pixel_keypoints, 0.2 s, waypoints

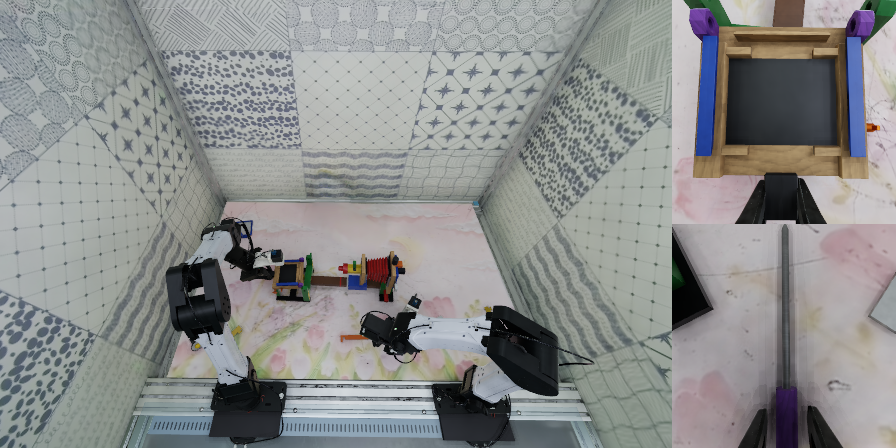R 205 335 859, 25 20 95, 86 40 -31, 27. L -226 168 914, 51 52 69, 5 78 -62, 20. Camera 906, 0 -62 -78

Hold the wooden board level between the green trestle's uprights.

R560677501558648502573663498 L408553498434580505435572492
